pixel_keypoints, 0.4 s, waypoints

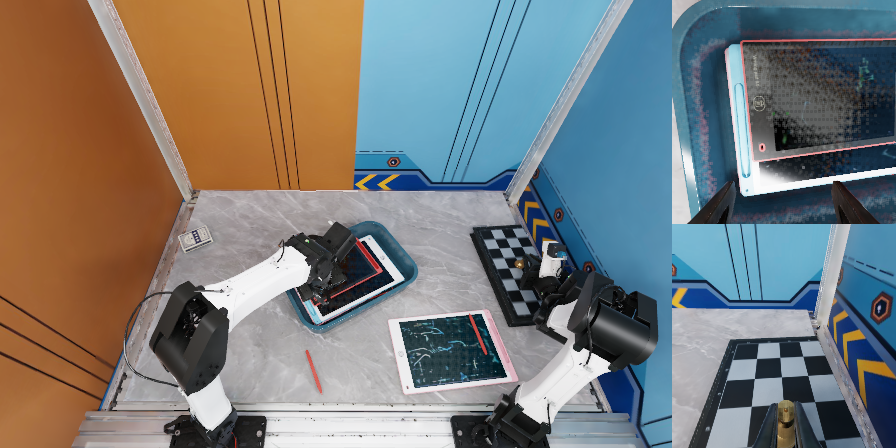R 537 95 945, 0 -61 79, 100 -1 -1, 13. L -40 149 861, -1 33 95, 89 -43 16, 70. Camera 875, 0 -64 -77

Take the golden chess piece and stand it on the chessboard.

R711604505686556506694556506 L482575500497576504463604493
